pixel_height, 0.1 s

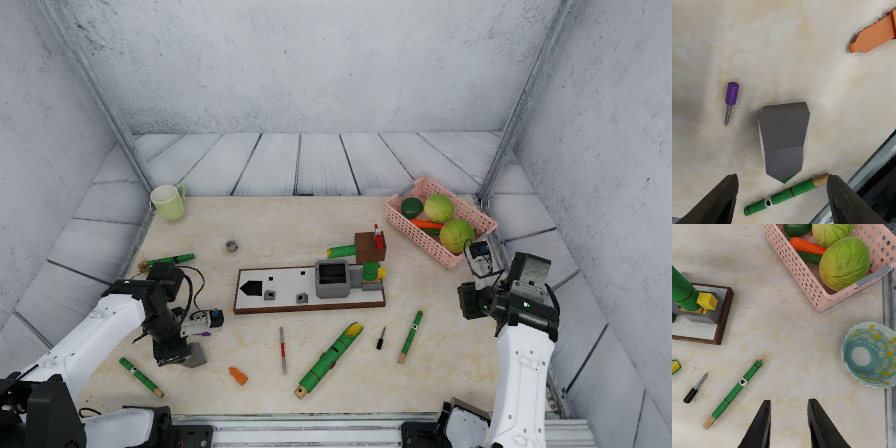R 287 680 387, -12 74 66, 98 0 18, 26. L -361 800 309, -1 100 0, 38 1 -93, 66. Camera 881, 0 76 65, 100 0 0

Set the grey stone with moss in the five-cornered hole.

R467290201 L185350060500499500501
